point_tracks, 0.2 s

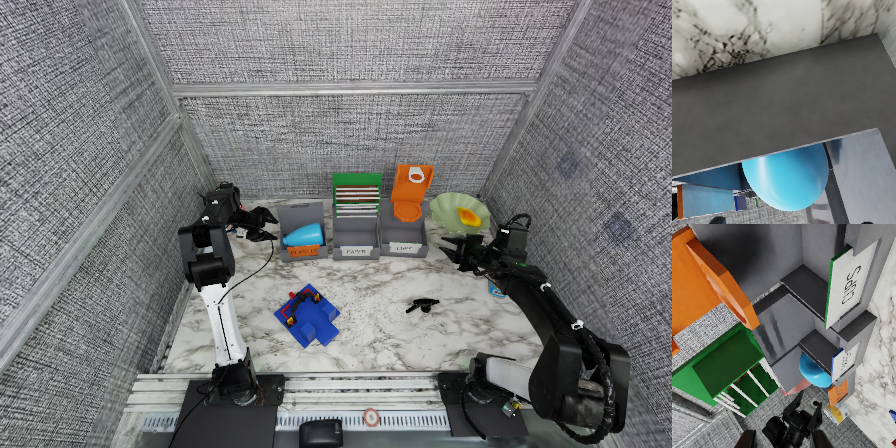R 321 59 820, -53 -24 81, -16 97 18, 25. L -218 21 984, 67 30 68, -5 -89 45, 60. Camera 856, -2 -66 -75
0: (484.2, 257.6, 0.722)
1: (446.7, 236.7, 0.816)
2: (443.2, 251.2, 0.824)
10: (243.9, 219.4, 0.903)
11: (274.8, 220.0, 1.002)
12: (273.7, 240.3, 0.967)

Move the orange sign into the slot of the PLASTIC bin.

0: (479.5, 251.2, 0.718)
1: (446.4, 228.1, 0.814)
2: (444.6, 242.1, 0.829)
10: (240.9, 217.6, 0.889)
11: (272.8, 218.7, 0.987)
12: (271.1, 239.4, 0.952)
